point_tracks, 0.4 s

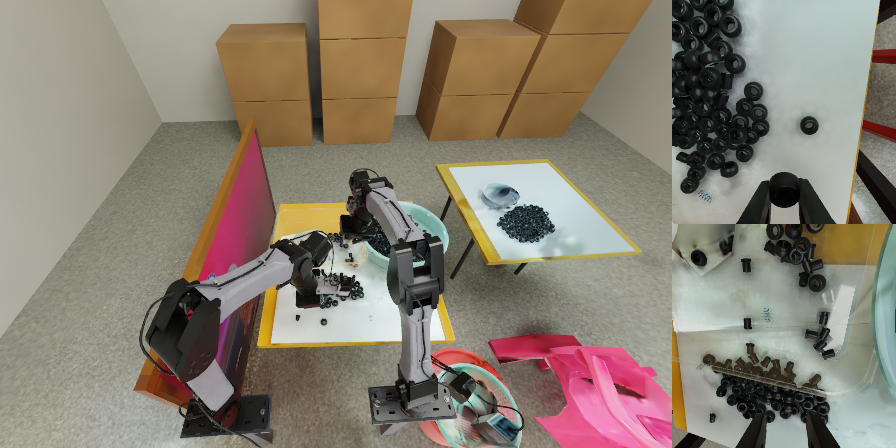R 43 52 875, -26 56 79, 96 7 26, 28. L -55 220 792, 21 63 75, 5 76 -65, 19. Camera 831, 0 -68 -74
0: (362.2, 218.4, 0.781)
1: (342.5, 239.8, 0.869)
2: (356.7, 240.7, 0.882)
10: (304.3, 281.0, 0.702)
11: (316.7, 307.4, 0.779)
12: (316.6, 294.6, 0.805)

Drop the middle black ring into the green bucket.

0: (412.4, 242.4, 0.739)
1: (374.3, 258.8, 0.799)
2: (385.9, 264.1, 0.822)
10: (322.5, 269.5, 0.755)
11: (354.9, 287.9, 0.804)
12: (353.7, 277.5, 0.828)
